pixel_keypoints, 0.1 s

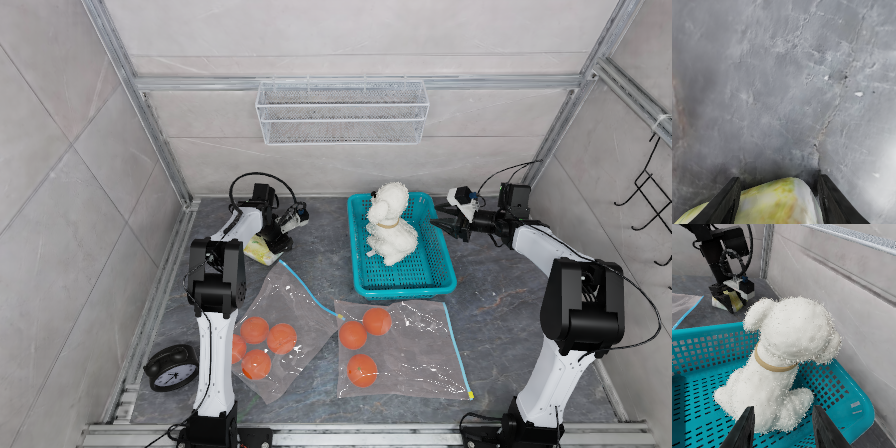R 265 -24 921, -85 -15 50, 39 -82 42, 43. L -162 52 1090, 24 34 91, 49 76 -42, 58. Camera 889, 0 -64 -77

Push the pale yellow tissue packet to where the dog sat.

R649497500597503498604470502 L433503498455535500446509496
